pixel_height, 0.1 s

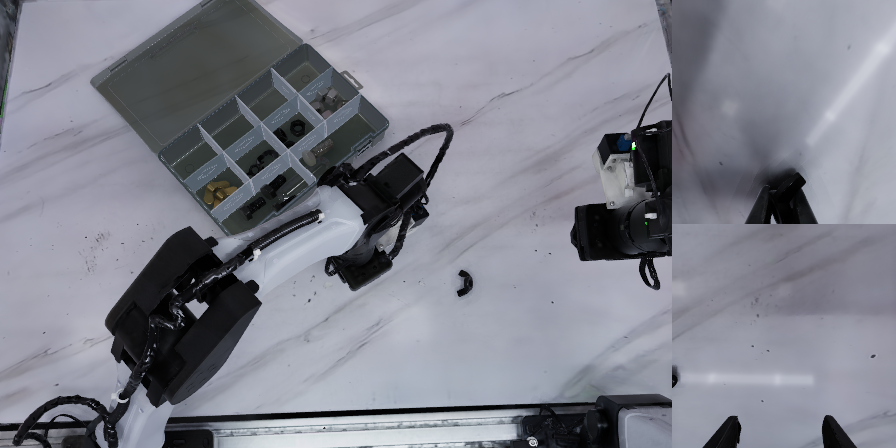R 336 773 252, -2 97 23, 100 0 7, 52. L 19 886 246, -1 100 0, 53 0 -85, 16. Camera 901, 0 94 33, 100 0 0

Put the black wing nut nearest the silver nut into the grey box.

R546247125490511501499 L351256049500500500484
